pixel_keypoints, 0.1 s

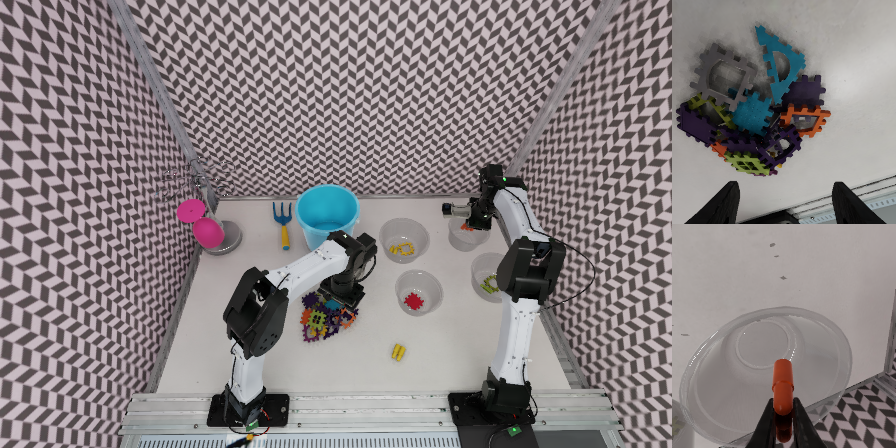R 452 0 994, 5 40 92, 22 -90 38, 13. L 11 225 836, -4 71 71, 84 41 -36, 67. Camera 892, -1 -63 -78

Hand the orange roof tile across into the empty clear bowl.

R642490541629518537628510533 L506582500518631498490606502
